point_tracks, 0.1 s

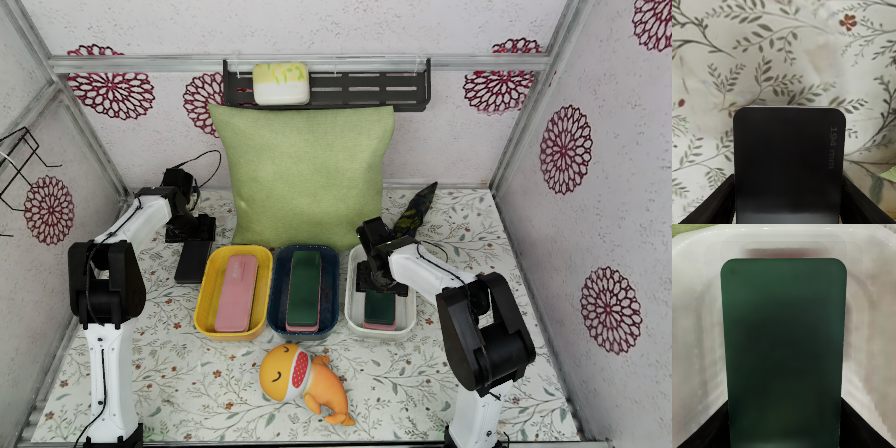R 107 146 939, 3 36 93, 100 7 -6, 70. L -372 37 1054, 0 37 93, 100 -3 1, 70. Camera 878, 0 -64 -77
0: (384.8, 272.4, 0.827)
1: (361.7, 282.9, 0.941)
2: (399.1, 285.9, 0.936)
10: (182.6, 221.2, 0.942)
11: (215.4, 237.3, 1.054)
12: (182.3, 238.2, 1.054)

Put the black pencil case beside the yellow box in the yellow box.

0: (385.1, 275.3, 0.830)
1: (358.9, 285.6, 0.945)
2: (402.7, 289.3, 0.938)
10: (172.5, 208.2, 0.887)
11: (200.4, 226.2, 0.999)
12: (181.6, 226.7, 0.999)
